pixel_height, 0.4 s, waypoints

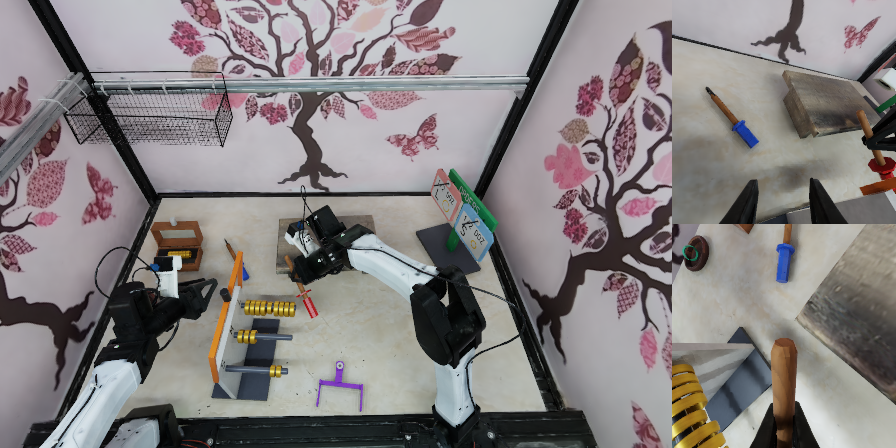R -98 756 459, -63 77 7, 63 46 62, 12. L -308 724 419, 45 35 82, 86 -42 -29, 37. Camera 889, 0 77 64, 100 0 0

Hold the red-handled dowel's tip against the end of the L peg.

R276254165498515522488 L206284165500500500499
